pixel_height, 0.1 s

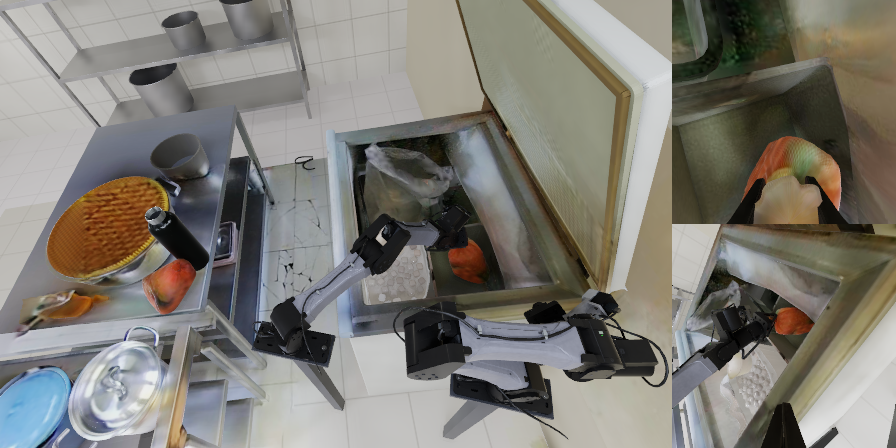R 340 765 300, 10 60 80, 54 64 -54, 0. L 287 1061 675, 48 79 38, 88 -43 -20, 29. Camera 1243, -11 80 59, 99 14 0

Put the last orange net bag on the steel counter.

R540307478 L462235212501501495471
